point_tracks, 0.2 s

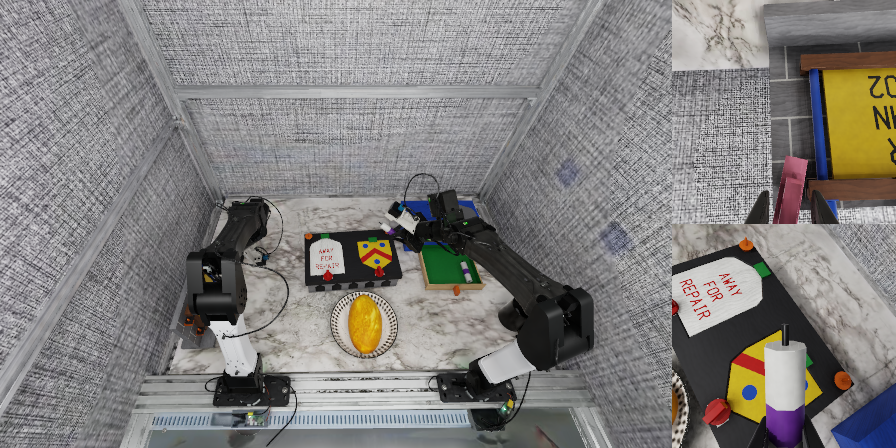R 178 30 831, -60 9 79, 47 -76 44, 19. L -355 99 855, -76 46 46, 4 74 -67, 26. Camera 889, 0 -63 -77
0: (430.6, 231.4, 0.736)
1: (393.2, 239.2, 0.823)
2: (398.0, 229.1, 0.840)
10: (244.0, 239.4, 0.799)
11: (218.6, 262.5, 0.839)
12: (222.2, 250.4, 0.870)

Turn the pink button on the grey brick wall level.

0: (430.6, 231.4, 0.736)
1: (394.4, 236.7, 0.827)
2: (396.9, 231.5, 0.836)
10: (242.7, 239.5, 0.800)
11: (217.1, 262.5, 0.839)
12: (220.8, 250.3, 0.870)
